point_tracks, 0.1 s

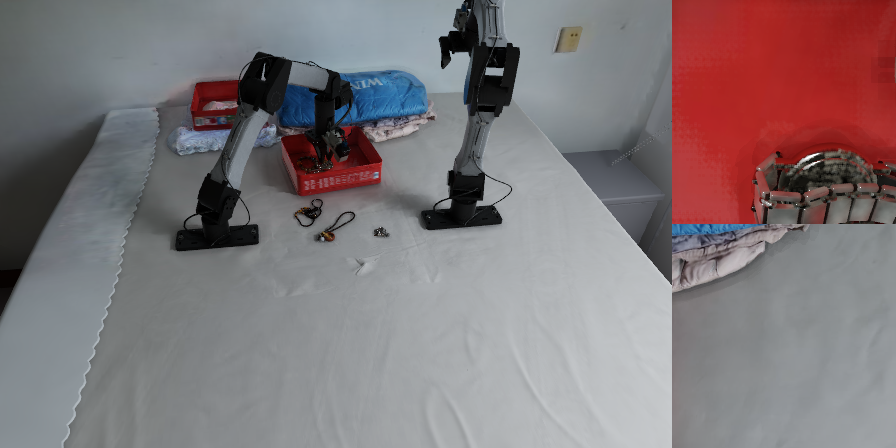R 330 -423 1426, -8 41 91, 99 -6 11, 92. L -34 -196 1599, -1 79 61, -84 32 -44, 23. Camera 856, 0 -78 -62
0: (474.8, 30.9, 1.317)
1: (440.1, 64.7, 1.420)
2: (481.1, 63.7, 1.432)
10: (324.7, 121.2, 1.526)
11: (318.4, 159.9, 1.589)
12: (330.8, 156.0, 1.608)

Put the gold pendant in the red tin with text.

0: (474.9, 30.9, 1.317)
1: (440.1, 64.6, 1.420)
2: (481.1, 63.6, 1.432)
10: (324.5, 116.4, 1.516)
11: (317.6, 155.8, 1.579)
12: (332.4, 150.9, 1.602)
